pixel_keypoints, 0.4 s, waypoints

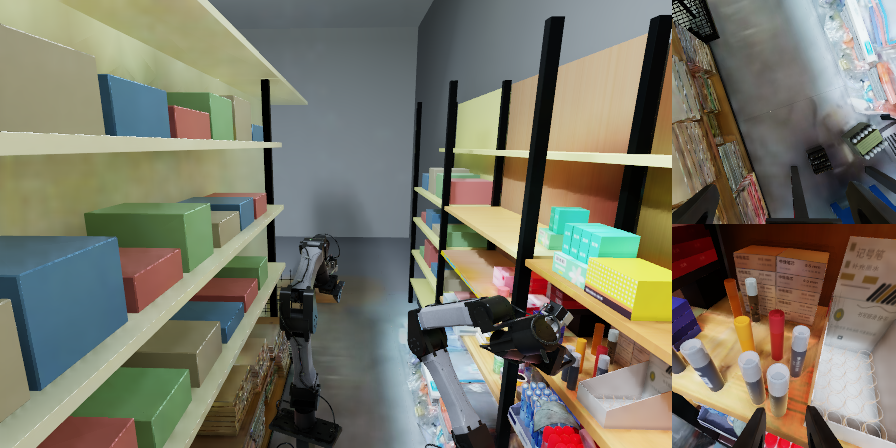R 526 305 835, 91 26 31, 27 18 -95, 30. L -36 261 1299, 16 77 62, 93 9 -36, 92. Camera 574, 0 -98 -21

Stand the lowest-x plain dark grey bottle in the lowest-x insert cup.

R695688512720689520742708514 L484574500
